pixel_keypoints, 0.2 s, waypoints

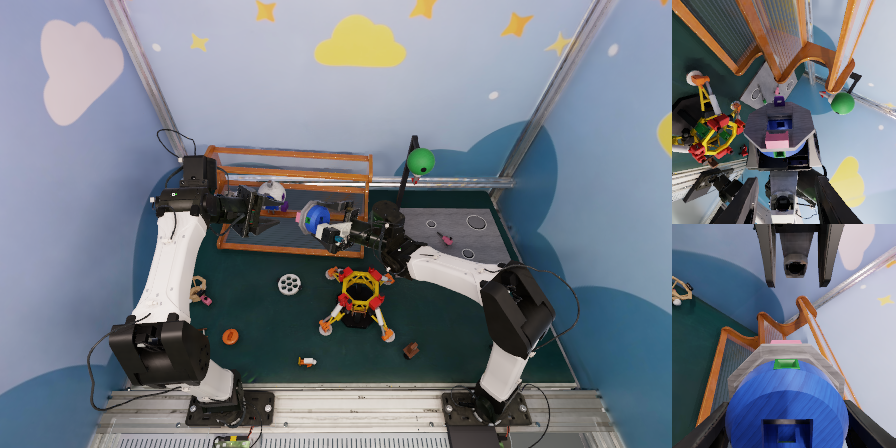R -43 -11 792, -91 -28 32, 21 -95 -24, 75. L -140 -27 732, 73 1 68, 25 -93 -25, 42. Camera 882, 2 -64 -77

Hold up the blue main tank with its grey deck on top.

R525509498478510491485465493 L391480500443462496438503498
